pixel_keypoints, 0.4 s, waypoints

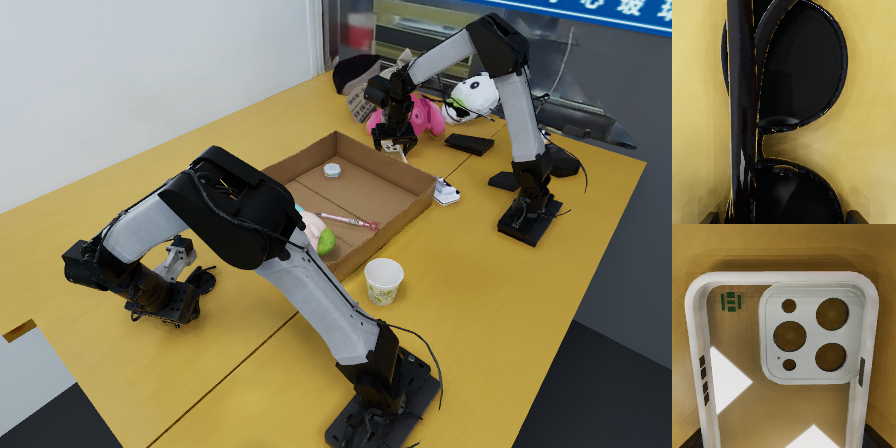R 165 -211 1209, -2 61 79, 99 -7 8, 76. L -297 164 776, 9 46 88, 97 16 -19, 62. Camera 651, 1 -75 -66

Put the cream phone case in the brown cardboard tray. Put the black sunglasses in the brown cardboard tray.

R561346500541396500570393500 L315599500361635502331625498
